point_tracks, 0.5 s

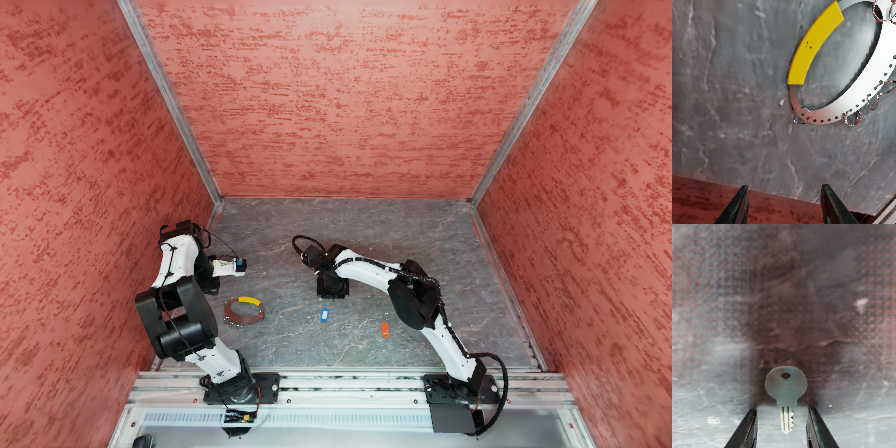R -11 250 933, -1 64 77, 100 -1 2, 29. L -380 192 847, -1 64 77, 29 74 -61, 45. Camera 895, 1 -63 -78
0: (333.0, 280.1, 0.840)
1: (325.9, 296.8, 0.932)
2: (340.0, 296.6, 0.934)
10: (200.2, 265.5, 0.755)
11: (214.7, 294.8, 0.828)
12: (214.3, 276.7, 0.867)

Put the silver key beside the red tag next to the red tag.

0: (334.3, 281.6, 0.843)
1: (328.7, 298.3, 0.935)
2: (339.9, 298.0, 0.936)
10: (200.2, 265.6, 0.755)
11: (214.7, 294.9, 0.827)
12: (214.3, 276.7, 0.867)
